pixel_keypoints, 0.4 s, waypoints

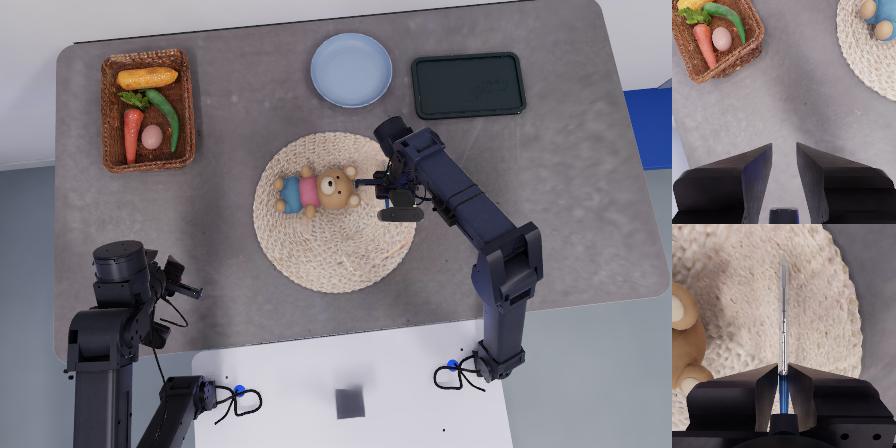R 113 -68 995, -14 26 96, 99 -2 15, 7. L -306 58 787, -11 -31 94, 89 39 24, 18. Camera 1012, 1 -20 -98

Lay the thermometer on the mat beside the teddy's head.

R563426523544459519552458518 L307595500338556501316542499
